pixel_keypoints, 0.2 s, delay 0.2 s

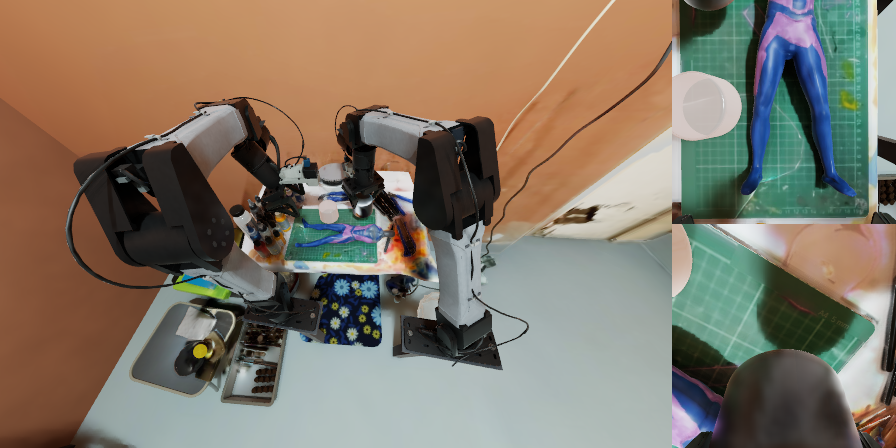R 84 -72 605, 9 60 79, 90 -39 20, 62. L -104 -59 527, 50 54 68, -8 81 -59, 80. Camera 548, -9 -59 -80

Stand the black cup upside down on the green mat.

R527435565517483558535471554 L431421500459491495466448505
